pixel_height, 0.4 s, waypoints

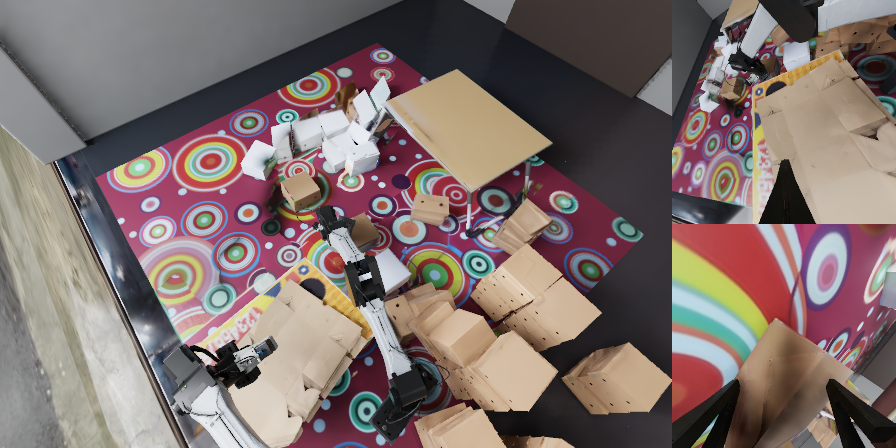R 42 1203 665, 33 83 45, 30 -55 78, 91. L -190 891 181, 43 65 63, 54 37 -75, 0. Camera 1260, 0 86 51, 100 0 0

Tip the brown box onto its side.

R348235049498482492499 L259346369500500500500
